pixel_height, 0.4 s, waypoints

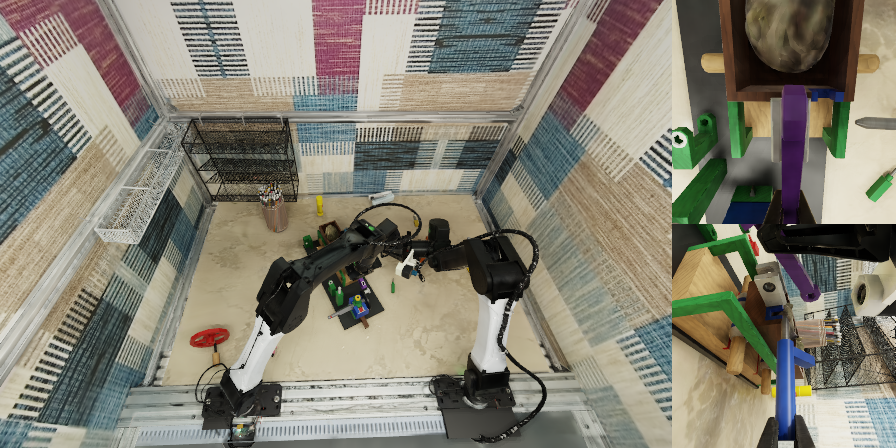R 155 790 529, -99 12 11, -9 -98 18, 11. L 64 784 436, -8 98 19, 90 -1 43, 7. Camera 889, 0 78 63, 100 0 0

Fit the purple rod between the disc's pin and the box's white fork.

R381254086498495501489 L358272104500500500493
